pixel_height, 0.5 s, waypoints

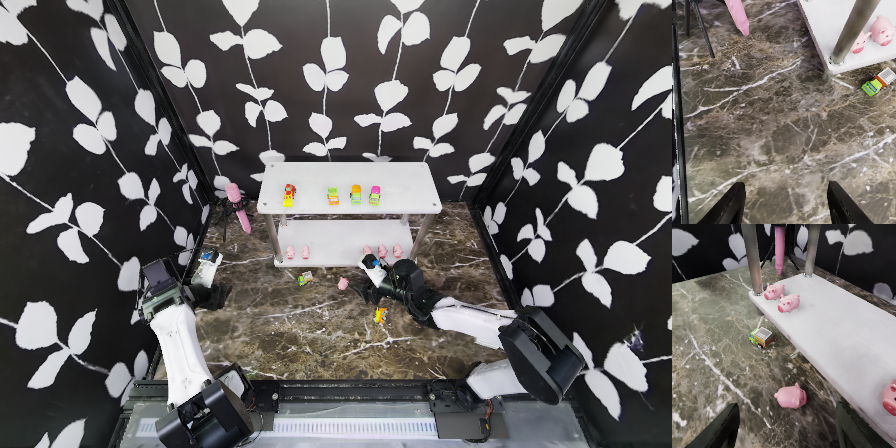R 76 766 408, -76 40 51, 56 1 83, 68. L -319 727 355, 16 77 62, 97 0 -24, 57. Camera 906, 1 78 63, 100 -1 0

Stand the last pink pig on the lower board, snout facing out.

R353281071503492504499 L219286179500500500501
